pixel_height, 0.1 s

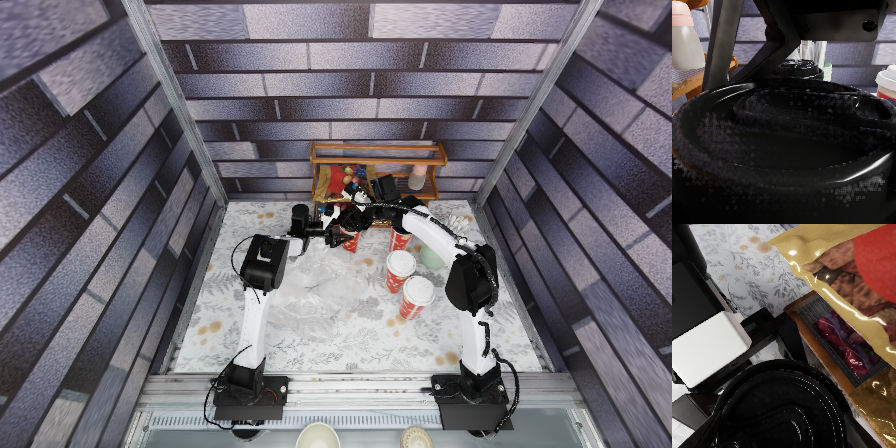R 54 696 608, -60 67 43, 59 1 81, 71. L 47 764 608, 100 3 4, 4 0 -100, 80. Camera 899, 0 77 64, 100 0 0

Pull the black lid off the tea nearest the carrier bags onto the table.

R352214212503499502498 L349228135501498500497
